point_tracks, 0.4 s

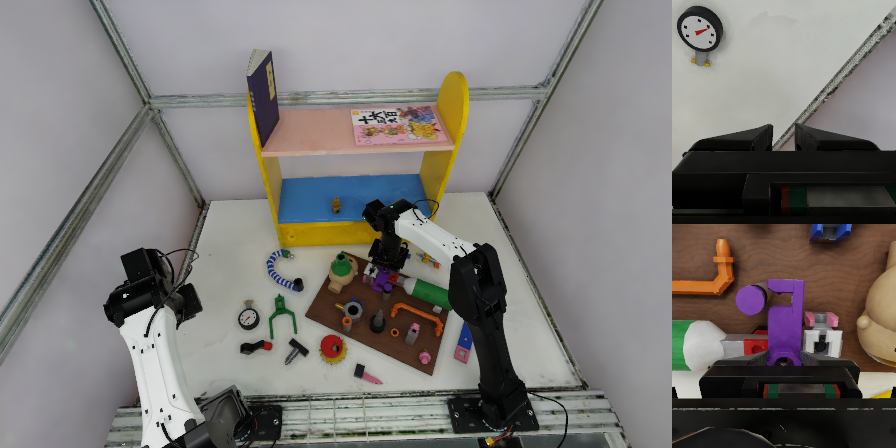R 150 136 928, 2 65 76, -91 -30 29, 30. L -353 200 706, -21 34 92, -86 38 -34, 17. Camera 877, -2 -65 -76
0: (390.1, 245.2, 0.836)
1: (393.7, 271.8, 0.920)
2: (377.8, 266.0, 0.935)
10: (167.0, 306.4, 0.595)
11: (174.1, 314.9, 0.699)
12: (190.6, 307.3, 0.712)

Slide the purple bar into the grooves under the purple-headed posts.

0: (391.9, 245.7, 0.835)
1: (393.5, 271.7, 0.920)
2: (381.3, 267.3, 0.931)
10: (167.1, 306.4, 0.595)
11: (174.5, 314.7, 0.700)
12: (190.5, 307.4, 0.712)
